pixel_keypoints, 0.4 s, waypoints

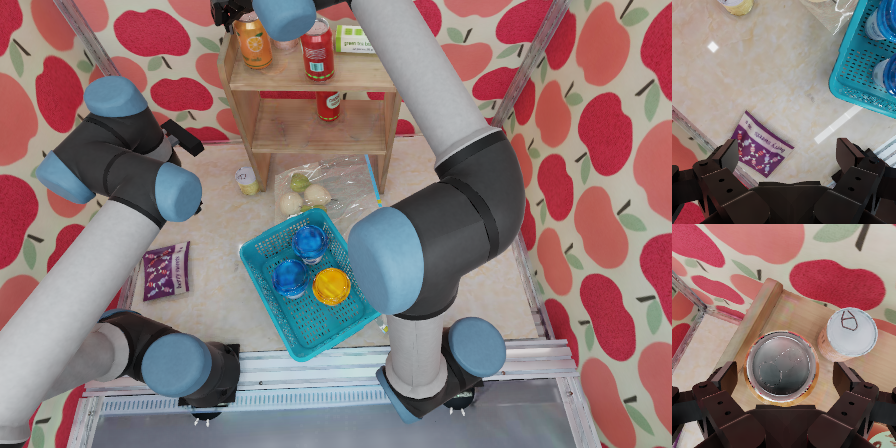R -170 -409 720, -19 0 98, 92 -35 18, 85. L -341 -55 790, -1 49 87, 78 55 -30, 85. Camera 967, -1 -47 -88

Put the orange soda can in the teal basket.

R412149514398210516432197507
